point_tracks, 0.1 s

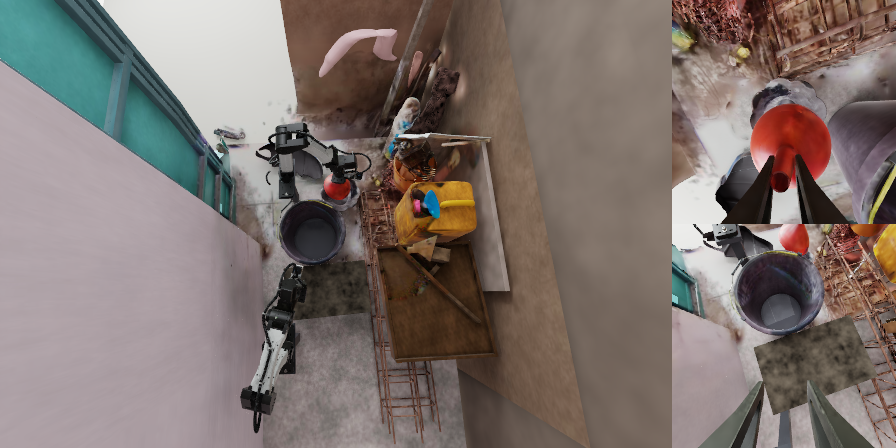R -156 235 1202, 12 -34 93, 98 22 -5, 44. L 36 -228 1509, 23 26 94, -21 95 -22, 22. Camera 1711, 0 -23 -97
0: (290.3, 298.2, 1.091)
1: (290.6, 279.5, 1.204)
2: (305.7, 283.0, 1.201)
10: (337.9, 169.7, 1.397)
11: (342.2, 183.6, 1.505)
12: (343.8, 176.2, 1.514)

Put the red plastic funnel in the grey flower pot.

0: (290.3, 298.1, 1.091)
1: (290.6, 279.4, 1.204)
2: (305.7, 282.9, 1.201)
10: (339.5, 173.6, 1.450)
11: (344.9, 186.6, 1.556)
12: (346.5, 180.7, 1.563)
